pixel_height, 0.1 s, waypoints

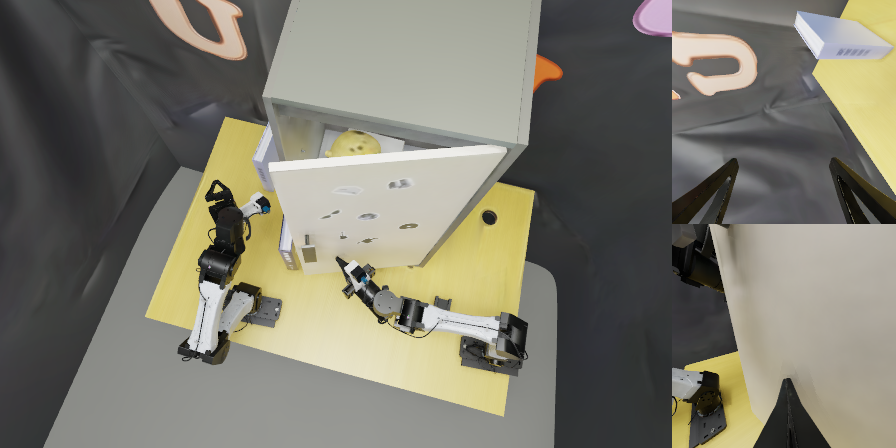R 8 1179 278, -67 4 74, 74 -2 67, 0. L -308 1128 446, -31 37 88, 10 93 -35, 94. Camera 1519, 0 95 31, 100 0 0

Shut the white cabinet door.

R341242352501511504500 L224192382498501501501
